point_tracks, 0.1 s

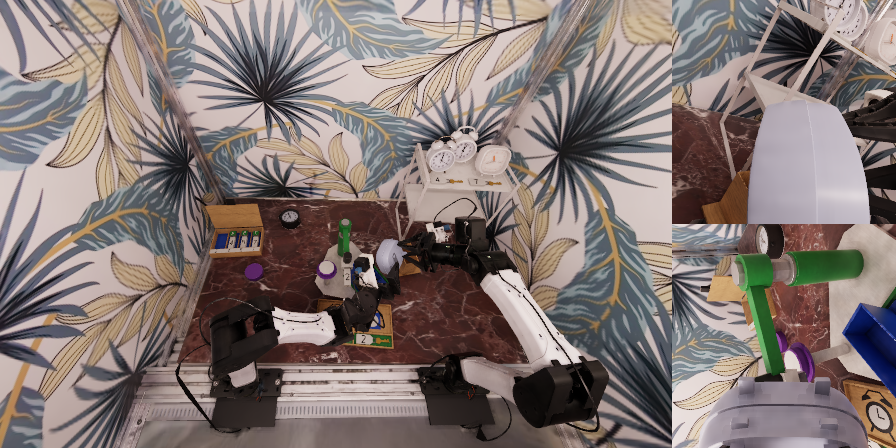R 203 77 744, -77 -4 64, 41 74 54, 45. L 139 120 732, 45 -70 56, 79 1 -62, 73. Camera 887, 3 -62 -79
0: (447.4, 254.4, 0.668)
1: (401.7, 242.2, 0.727)
2: (407.5, 257.2, 0.762)
10: (368.3, 301.2, 0.665)
11: (398.9, 267.2, 0.703)
12: (370.1, 263.6, 0.761)

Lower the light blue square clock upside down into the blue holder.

0: (447.4, 254.5, 0.668)
1: (402.3, 243.8, 0.730)
2: (407.0, 256.0, 0.758)
10: (369.9, 298.9, 0.667)
11: (401.3, 265.8, 0.703)
12: (372.4, 261.6, 0.762)
